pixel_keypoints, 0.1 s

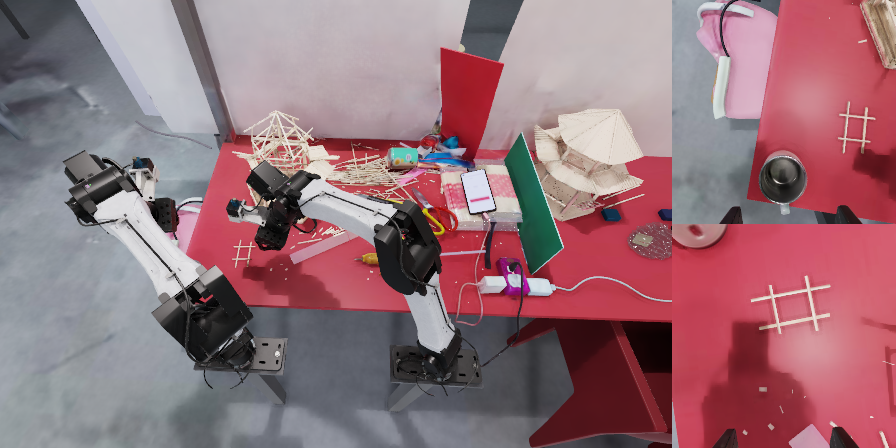R -174 36 854, -44 45 78, 19 -80 57, 49. L -373 -6 742, -7 11 99, 99 -9 8, 50. Camera 849, 0 -57 -82

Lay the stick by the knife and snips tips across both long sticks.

R449485487429538487438500492 L301485500347494500311498499
